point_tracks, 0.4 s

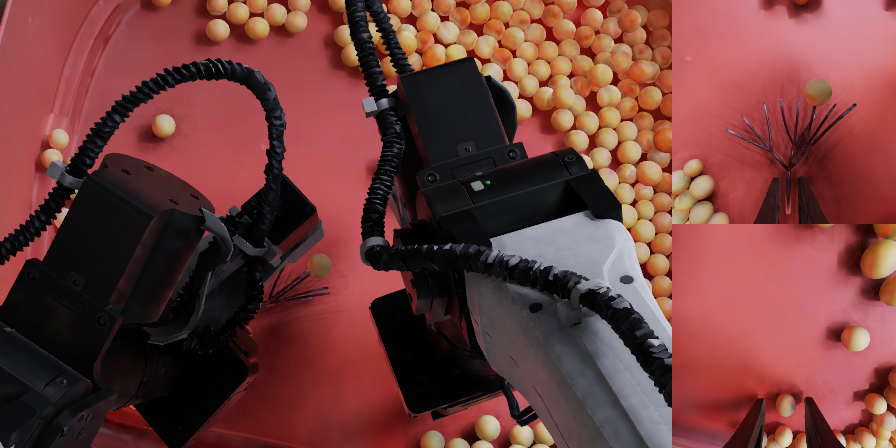R 76 81 786, 1 31 95, 94 -32 9, 28. L -66 60 797, 37 -3 93, 66 71 -24, 13. Camera 792, -1 -30 -95
0: (486.2, 310.6, 0.672)
1: (428.6, 376.6, 0.784)
2: (505.5, 349.3, 0.788)
10: (119.8, 349.9, 0.685)
11: (242.7, 346.4, 0.793)
12: (206.8, 305.8, 0.801)

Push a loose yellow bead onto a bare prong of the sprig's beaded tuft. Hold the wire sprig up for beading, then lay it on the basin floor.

0: (487.4, 311.1, 0.674)
1: (428.0, 376.1, 0.785)
2: (505.1, 348.8, 0.790)
10: (121.9, 349.4, 0.686)
11: (245.5, 343.9, 0.793)
12: (209.7, 304.0, 0.801)
